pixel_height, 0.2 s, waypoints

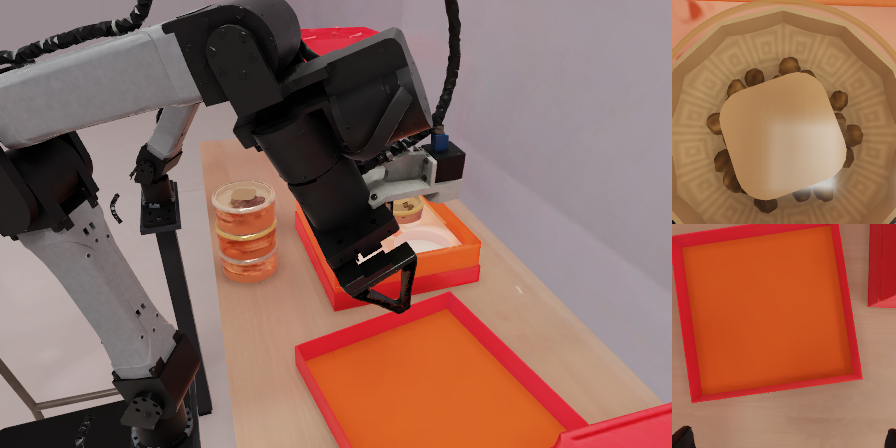R 45 292 372, 44 89 14, 30 1 -95, 93. L 94 519 875, 50 85 19, 34 1 -94, 92. Camera 586, 0 54 84, 100 -1 0

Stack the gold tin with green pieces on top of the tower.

R380271294500500500501 L379208068500500500498
